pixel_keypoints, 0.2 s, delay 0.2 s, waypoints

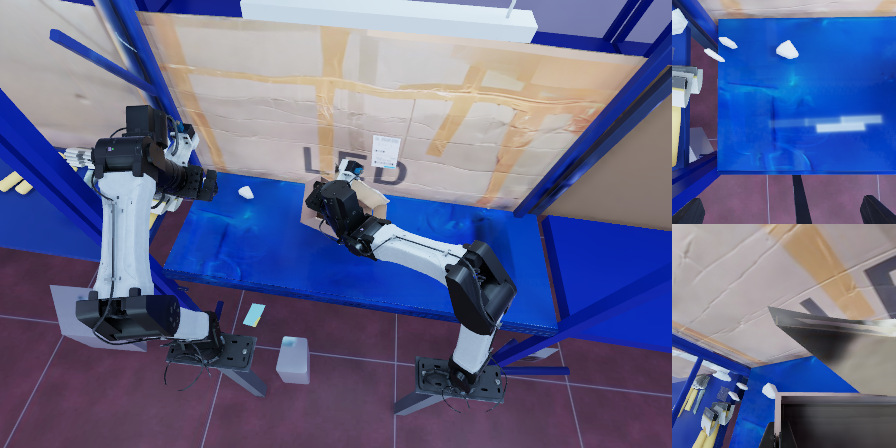R -46 -98 892, -38 -57 73, 70 33 63, 3. L -318 -82 777, 3 9 100, 99 14 -4, 95. Camera 938, 3 -54 -84

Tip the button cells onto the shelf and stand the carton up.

R504469463479415434481420433
